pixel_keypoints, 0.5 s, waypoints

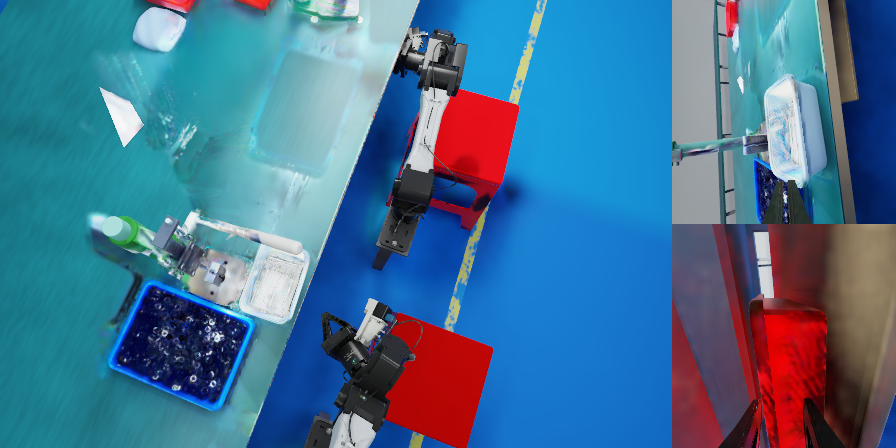R 136 -520 1397, -91 -34 24, 11 36 93, 31. L -18 196 964, -51 -58 63, 43 47 77, 5. Camera 1251, 0 -26 -97

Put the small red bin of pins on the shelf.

R582256500544234502545248496 L522706500494644503488636498
